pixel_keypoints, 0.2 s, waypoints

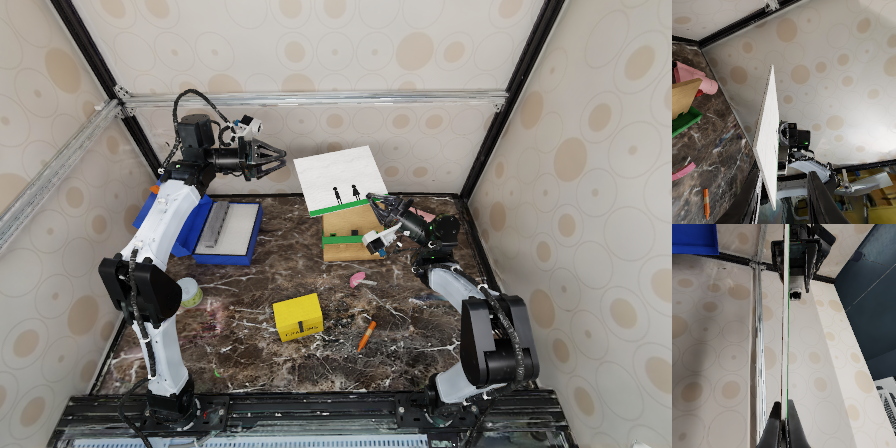R 85 -63 746, -81 -57 14, 12 -39 -91, 4. L -133 -155 732, 99 -6 14, 12 -32 -94, 33. Camera 897, 0 -64 -77

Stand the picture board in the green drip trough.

R577500483535458475537453483 L393405500444395505445410496
